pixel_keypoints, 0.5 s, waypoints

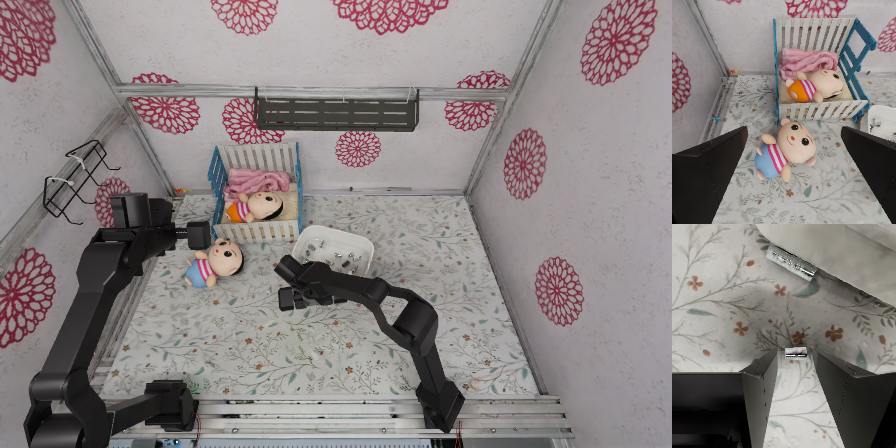R -65 223 932, -4 37 93, 99 -12 9, 32. L -370 12 759, 1 -20 98, 100 -1 -1, 86. Camera 881, 0 -63 -77

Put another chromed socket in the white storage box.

R477603504474613505482612502
